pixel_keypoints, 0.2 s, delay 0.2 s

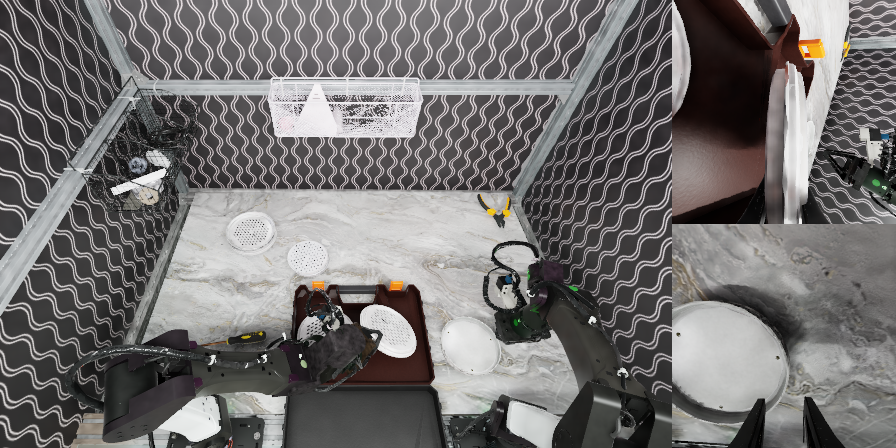R 401 260 820, -2 51 86, 100 -6 6, 30. L 90 259 790, 67 -6 74, 43 -78 -45, 21. Camera 879, 0 -64 -77

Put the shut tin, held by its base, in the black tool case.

R694643501659665501677662500 L509693495546654493541667489
